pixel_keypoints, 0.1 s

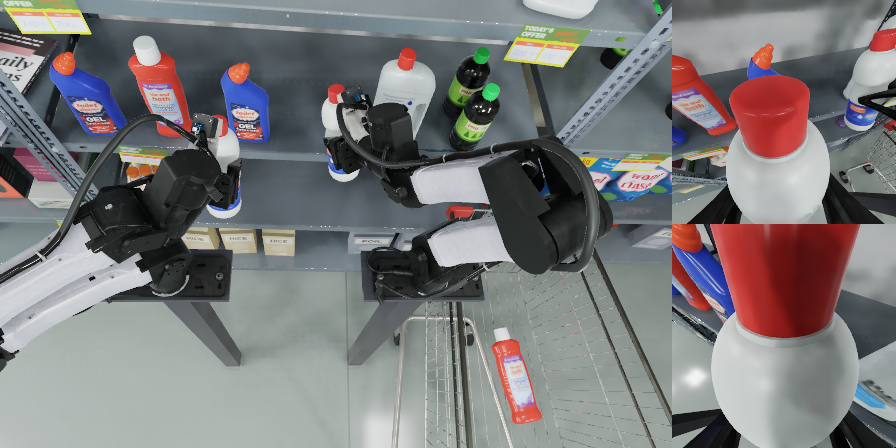R 13 -174 880, -48 -45 76, 85 -44 27, 64. L -200 -110 772, 17 -56 81, 96 27 -2, 61. Camera 476, 9 -42 -90

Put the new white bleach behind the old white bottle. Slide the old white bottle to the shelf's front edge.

R534394489491363491511352479 L354458500396409501373401499
